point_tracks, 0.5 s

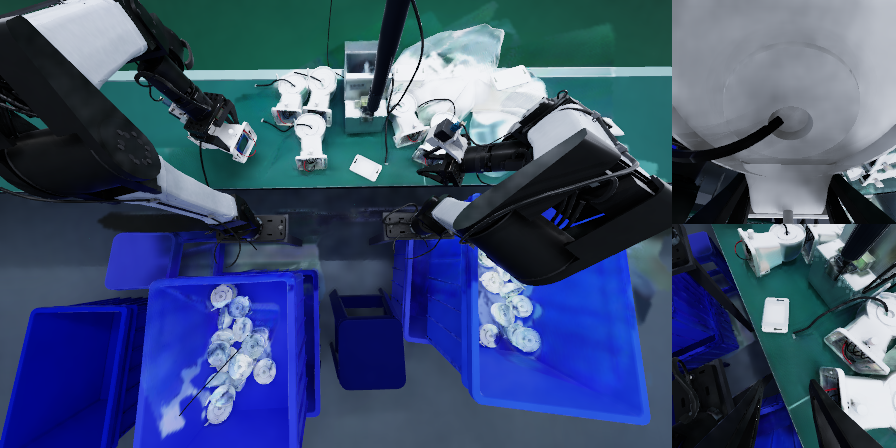R 235 -158 495, -62 -16 77, 42 -90 15, 49. L -282 -233 508, 20 25 95, 34 -92 17, 65. Camera 569, 0 -17 -99
0: (480.5, 158.8, 0.402)
1: (420.7, 175.1, 0.489)
2: (429.8, 152.8, 0.500)
10: (189.9, 98.9, 0.394)
11: (238.4, 124.8, 0.515)
12: (224.8, 151.4, 0.500)

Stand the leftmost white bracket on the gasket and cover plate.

0: (480.5, 158.9, 0.402)
1: (420.7, 175.3, 0.489)
2: (429.9, 152.6, 0.500)
10: (186.6, 95.5, 0.382)
11: (235.0, 125.2, 0.501)
12: (224.3, 146.2, 0.491)
